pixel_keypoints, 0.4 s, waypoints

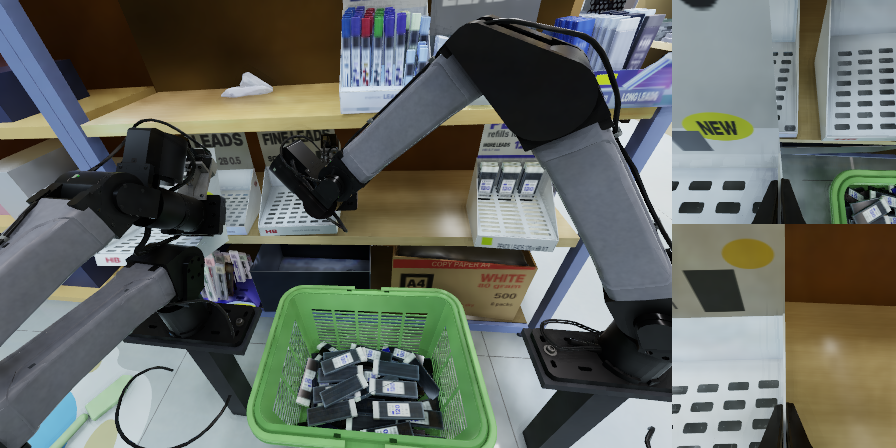R 3 -76 657, 15 -21 96, 99 -2 -16, 3. L -230 -7 571, 10 9 99, 99 0 -10, 3. Camera 405, -8 -79 -61

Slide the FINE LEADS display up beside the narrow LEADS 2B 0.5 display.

R486460509492450507500449509 L343472487388483489380483489
